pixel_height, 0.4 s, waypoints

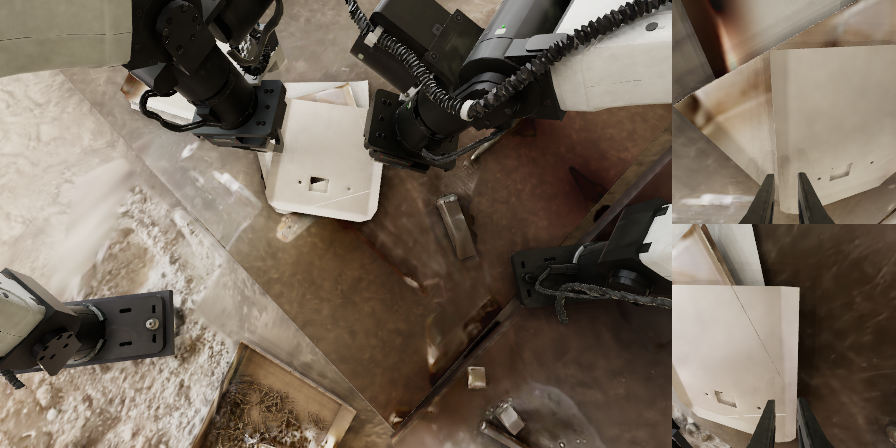R 55 471 191, -29 95 6, 94 30 -16, 16. L -90 474 208, 28 96 -7, 94 -29 -16, 17. Camera 516, -1 98 21, 100 1 0

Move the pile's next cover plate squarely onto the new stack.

R387158044498500498499 L270141045502499500499
